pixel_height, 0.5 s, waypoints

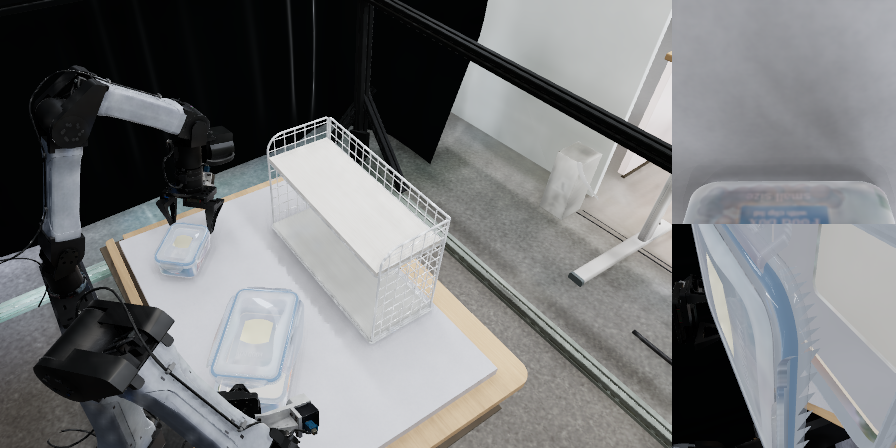R -146 771 439, -13 40 91, 1 92 -40, 1. L -321 853 897, -6 95 -31, 98 0 -18, 87. Camera 901, 0 69 73, 100 0 0

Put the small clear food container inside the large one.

R253400130500506499499 L190219068499500500491
